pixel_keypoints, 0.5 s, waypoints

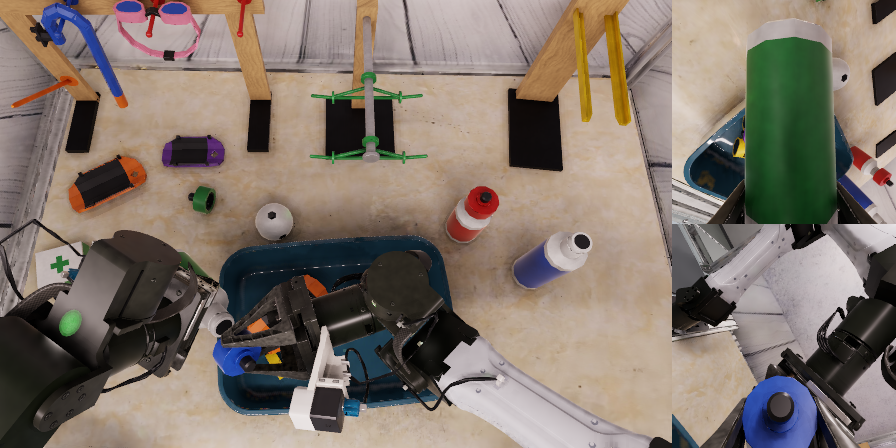R -102 136 485, -95 30 -10, -16 -74 -65, 46. L -167 99 550, 22 -3 98, 45 -89 -12, 58. Camera 754, 0 -34 -94

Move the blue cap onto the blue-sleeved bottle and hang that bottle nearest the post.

R534624494435692486422650508 L296645507373581505355648500
